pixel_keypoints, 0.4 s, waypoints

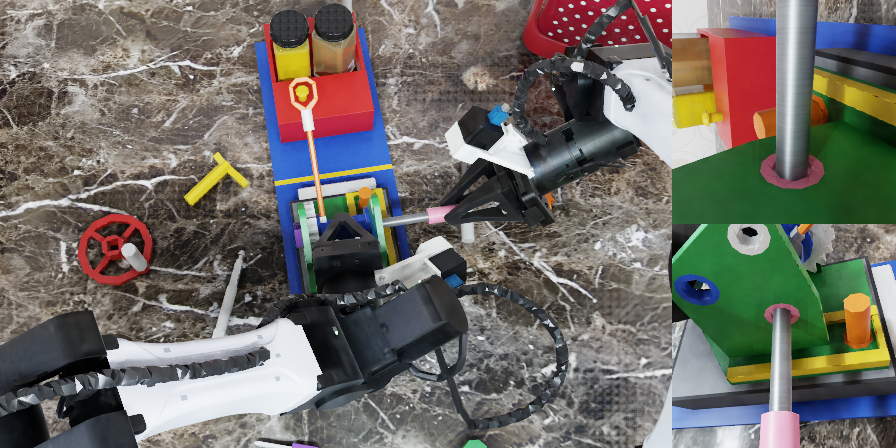R 129 -17 831, -83 43 36, -15 -79 59, 16. L 9 10 825, -7 -64 77, 10 76 64, 25. Camera 853, -1 -36 -93

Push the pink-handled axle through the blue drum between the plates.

R687407500587492503582470492 L519634500510535499507493503
